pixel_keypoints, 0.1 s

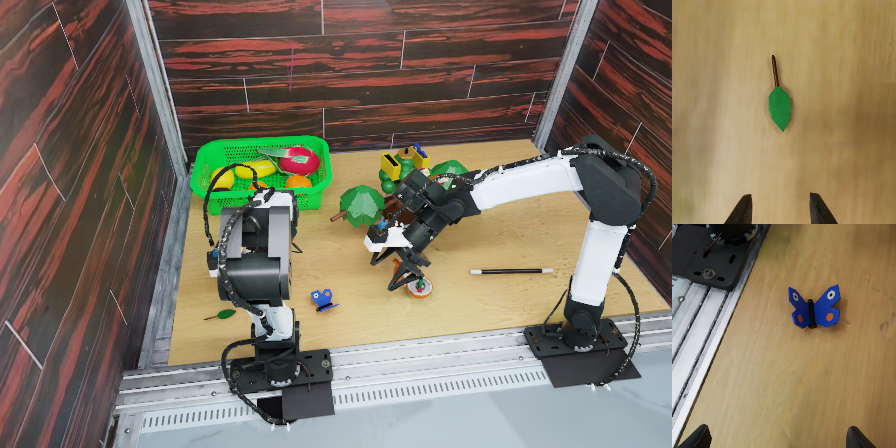R 101 106 958, -62 74 26, -39 -58 71, 76. L -185 143 969, -44 71 55, -21 -67 71, 37. Camera 835, 0 -73 -68

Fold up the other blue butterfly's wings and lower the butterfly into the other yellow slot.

R567515504539599507518549507 L424546507403587505407621501
